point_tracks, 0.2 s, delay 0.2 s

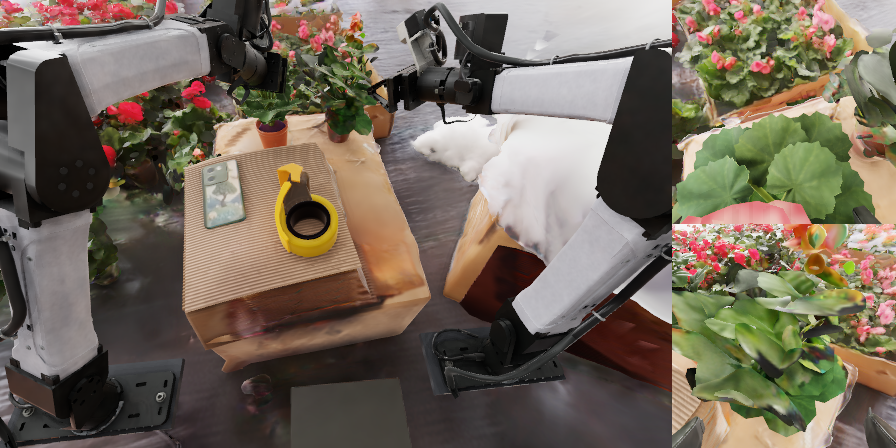R 106 -286 618, -66 -35 67, 73 -54 43, 91. L -147 -308 643, 9 -28 95, 99 16 -4, 66. Camera 790, 5 -58 -82
0: (440.9, 86.0, 0.538)
1: (369.8, 92.4, 0.594)
2: (405.6, 74.0, 0.642)
10: (245.0, 65.5, 0.528)
11: (286.5, 80.5, 0.641)
12: (246.3, 74.6, 0.644)

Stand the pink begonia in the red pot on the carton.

0: (440.8, 86.0, 0.538)
1: (369.7, 92.5, 0.594)
2: (405.7, 73.9, 0.642)
10: (265.7, 70.8, 0.547)
11: (304.8, 83.7, 0.656)
12: (267.4, 77.1, 0.664)
